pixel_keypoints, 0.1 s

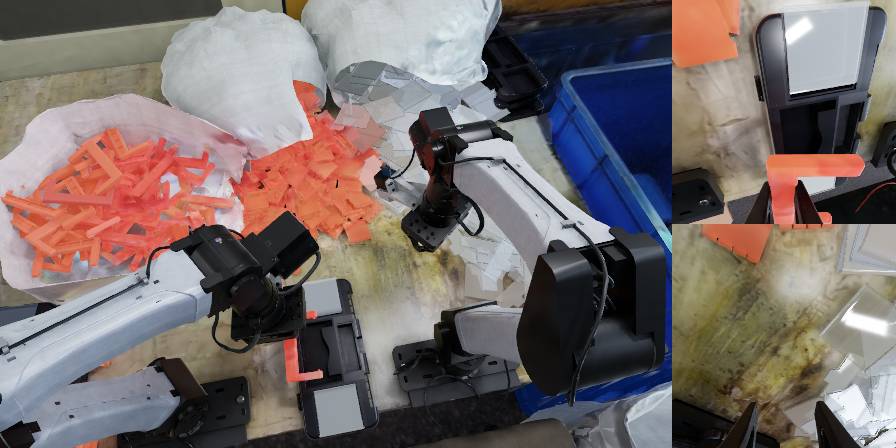R 154 23 730, 0 47 88, 69 -64 34, 43. L -74 165 657, 22 54 81, 97 -19 -14, 18. Camera 739, 0 -50 -87

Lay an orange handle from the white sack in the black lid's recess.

R629445505601528492611491503 L441619530474655532460660528
